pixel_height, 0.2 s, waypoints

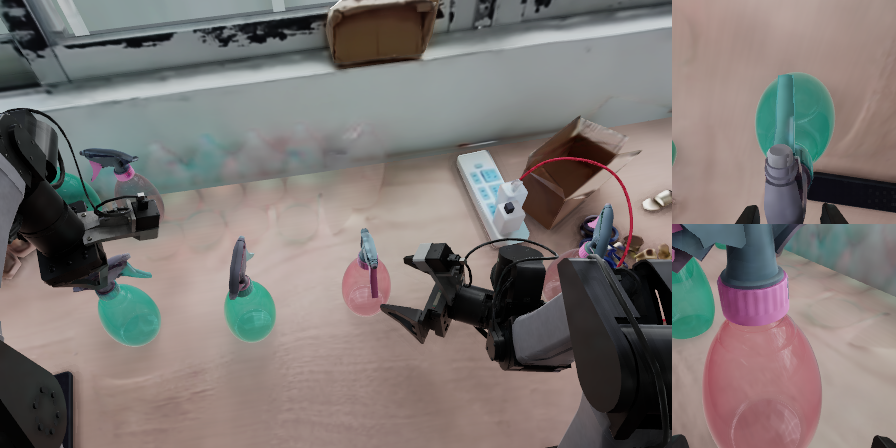R 79 642 369, -86 24 46, 47 -2 88, 92. L -353 533 335, -1 100 7, 46 7 -89, 33. Camera 713, -3 79 61, 100 4 0

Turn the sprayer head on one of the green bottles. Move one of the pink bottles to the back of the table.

R391281063505504505500 L098277170496499498499
